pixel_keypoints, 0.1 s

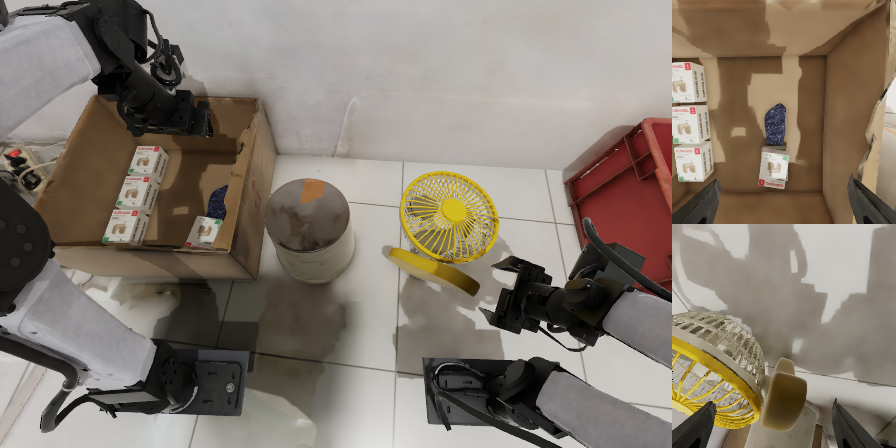R 305 127 585, -22 3 98, -33 94 -10, 82. L -287 -178 566, -1 10 100, 100 6 0, 88. Camera 724, -1 -41 -91

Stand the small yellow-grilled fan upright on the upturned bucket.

R711622518652555498646637513 L311312500379363500321358500
